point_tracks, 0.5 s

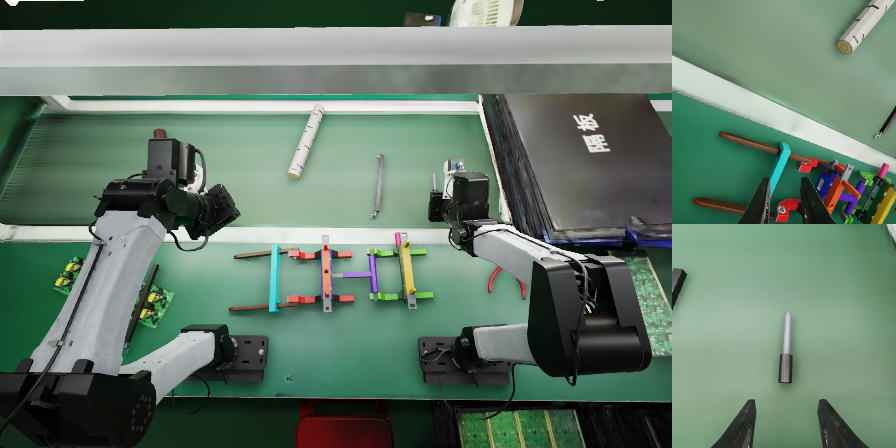R 275 -67 797, 4 -36 93, 100 0 -5, 46. L -223 -17 655, 20 6 98, 84 -52 -14, 23. Camera 773, -2 -38 -92
0: (457.0, 213.2, 0.685)
1: (429.1, 198.0, 0.799)
2: (455.1, 197.9, 0.795)
10: (194.4, 209.8, 0.537)
11: (239.3, 210.4, 0.652)
12: (223.2, 221.1, 0.658)

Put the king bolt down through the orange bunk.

0: (458.5, 212.8, 0.697)
1: (429.3, 196.3, 0.807)
2: (454.9, 195.9, 0.806)
10: (194.3, 209.8, 0.537)
11: (239.4, 210.3, 0.652)
12: (223.0, 221.2, 0.658)
